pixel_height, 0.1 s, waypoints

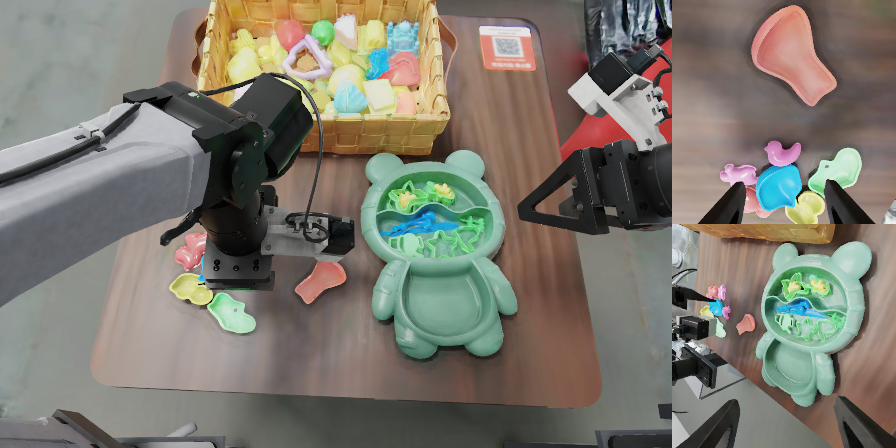R 205 404 197, -59 80 15, 80 54 26, 71. L -98 519 185, -1 100 -1, 0 -1 -100, 59. Camera 573, 0 91 41, 100 0 0

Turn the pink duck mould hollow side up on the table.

R554207170500500501499 L255262044500500500501
